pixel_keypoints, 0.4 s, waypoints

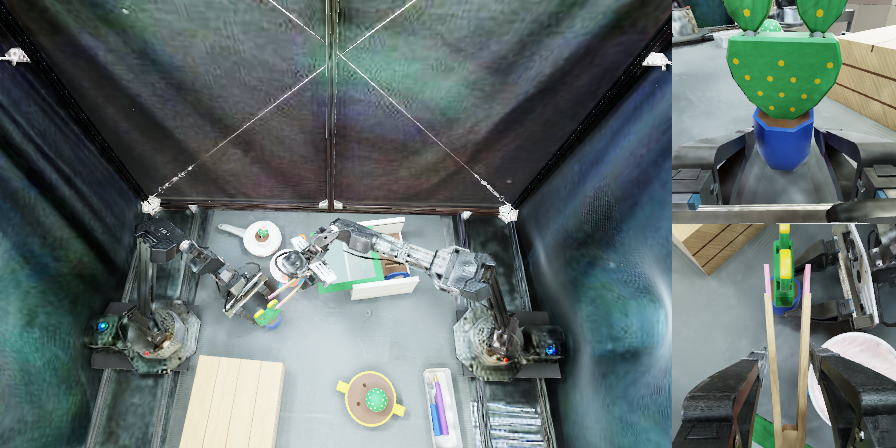R -108 162 1101, -53 70 49, -65 -70 30, 31. L -192 270 1187, 73 68 -9, -67 67 -33, 52. Camera 1220, 2 -43 -90

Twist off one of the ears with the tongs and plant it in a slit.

R478551499461604500451586498 L405596500426650501442627498
